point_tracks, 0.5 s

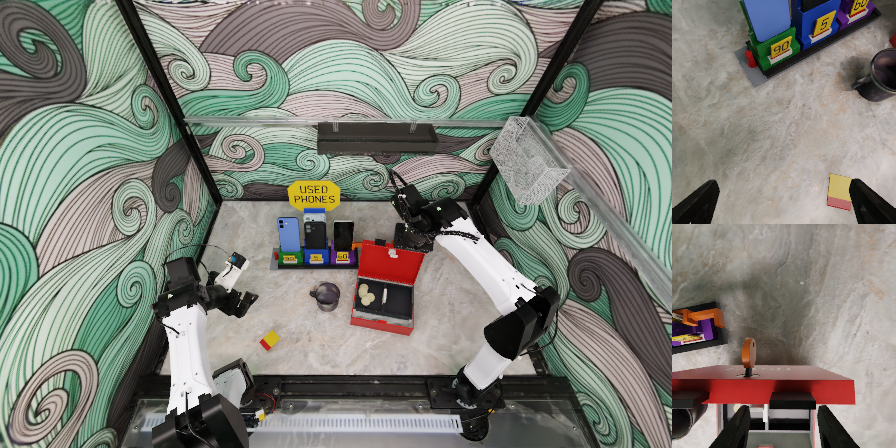R 210 58 799, 6 28 96, 98 15 -10, 47. L -266 186 773, 32 7 95, 86 39 -32, 93. Camera 894, 1 -64 -77
0: (417.1, 233.5, 0.684)
1: (396.3, 242.0, 0.802)
2: (419.4, 245.6, 0.795)
10: (210.0, 297.8, 0.660)
11: (257.3, 299.3, 0.755)
12: (227.2, 280.6, 0.791)

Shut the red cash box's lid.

0: (416.7, 236.0, 0.702)
1: (396.6, 244.5, 0.820)
2: (419.5, 247.9, 0.813)
10: (210.0, 297.8, 0.660)
11: (257.4, 299.3, 0.755)
12: (227.1, 280.6, 0.791)
